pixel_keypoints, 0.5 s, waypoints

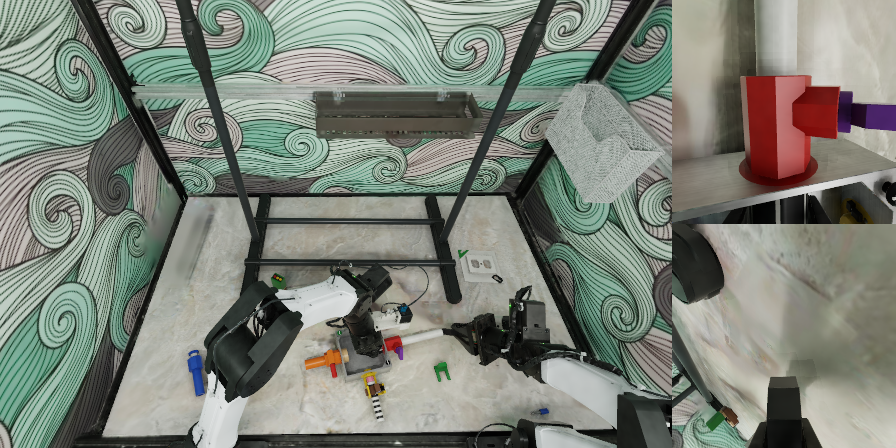R 300 264 824, -49 7 87, 19 98 3, 14. L 87 299 810, 32 75 58, 21 55 -81, 29. Camera 844, 1 -63 -78

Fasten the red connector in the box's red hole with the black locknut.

R661657502616655498619668491 L528648478543685512541674480
